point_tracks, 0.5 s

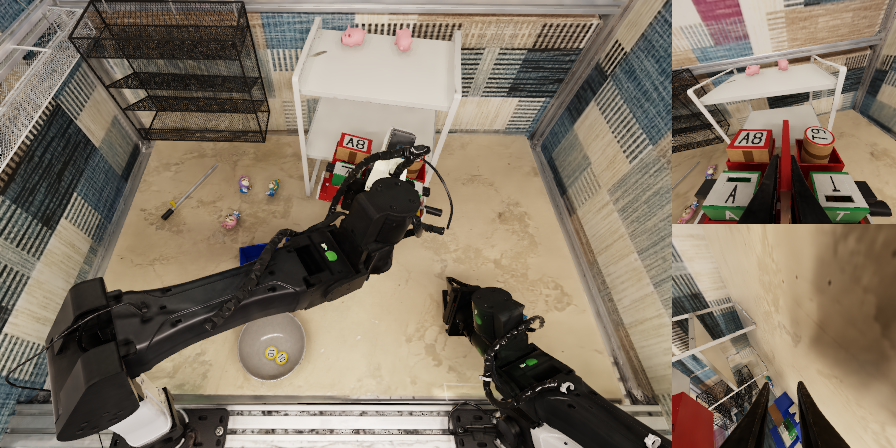R 236 133 715, -14 -39 91, -12 92 38, 30. L 76 -95 556, 18 -74 65, 97 24 1, 8. Camera 744, -1 -52 -86
0: (479.6, 326.2, 0.605)
1: (452.8, 277.7, 0.705)
2: (446.9, 298.0, 0.724)
10: (375.4, 219.7, 0.479)
11: (391.8, 167.4, 0.557)
12: (374.8, 163.1, 0.556)

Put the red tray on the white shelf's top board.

10: (346.3, 160.8, 0.402)
11: (370.4, 99.6, 0.467)
12: (355.9, 97.2, 0.469)
